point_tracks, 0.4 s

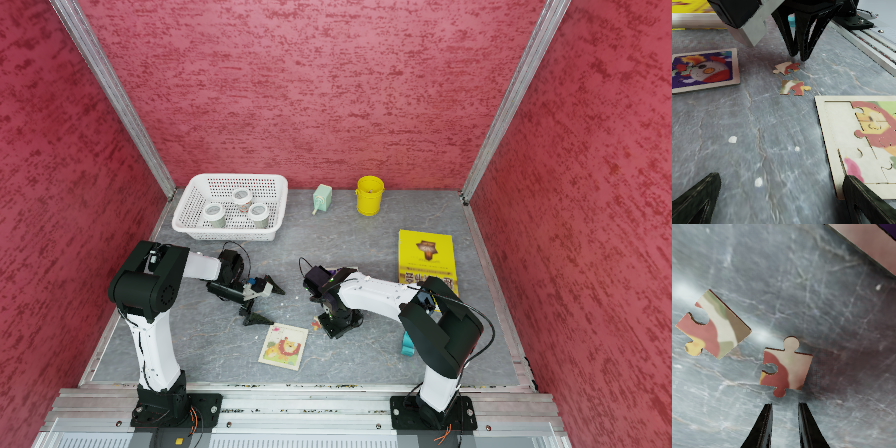R 13 292 852, 1 64 77, 83 -43 35, 18. L -176 242 898, 89 41 19, -22 75 -62, 93. Camera 866, 1 -63 -78
0: (340.7, 311.3, 0.760)
1: (334.9, 333.5, 0.846)
2: (346.3, 325.9, 0.859)
10: (236.3, 292.1, 0.875)
11: (268.9, 325.8, 0.863)
12: (281.9, 290.1, 0.933)

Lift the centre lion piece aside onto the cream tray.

0: (340.4, 309.1, 0.751)
1: (334.2, 331.4, 0.838)
2: (345.6, 323.9, 0.851)
10: (236.6, 293.2, 0.879)
11: (268.2, 327.5, 0.872)
12: (281.5, 291.7, 0.941)
